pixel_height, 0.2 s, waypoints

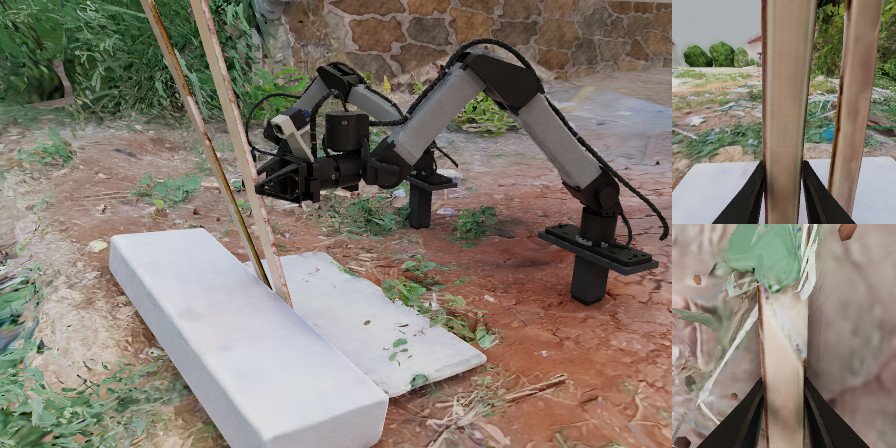R -219 535 1887, -42 90 -11, -24 1 97, 39. L -126 248 896, -81 0 -58, -58 1 81, 38. Camera 550, 0 33 94, 100 0 0

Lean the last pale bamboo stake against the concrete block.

R270190012499499500461 L252191296502498498462
